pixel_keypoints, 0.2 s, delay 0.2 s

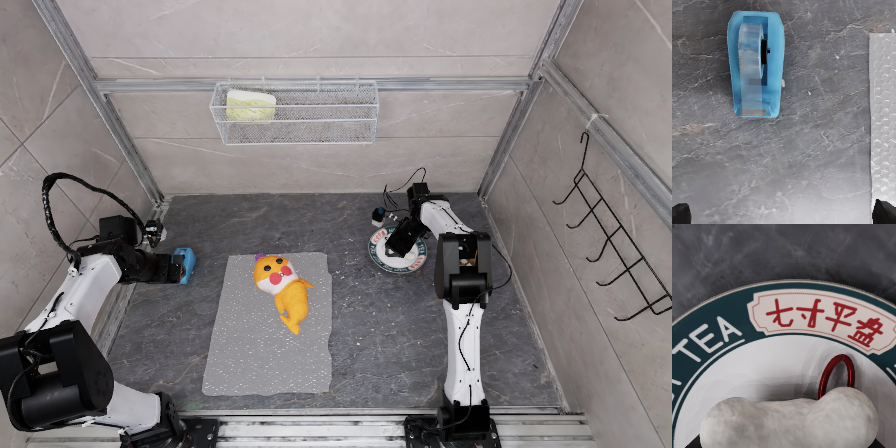R 180 69 1060, -31 47 82, 54 -63 56, 66. L -437 124 868, 0 26 96, 100 -2 0, 92. Camera 881, 0 -65 -76

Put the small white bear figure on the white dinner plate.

R576506502548552495564515509 L303562500353572500306573500
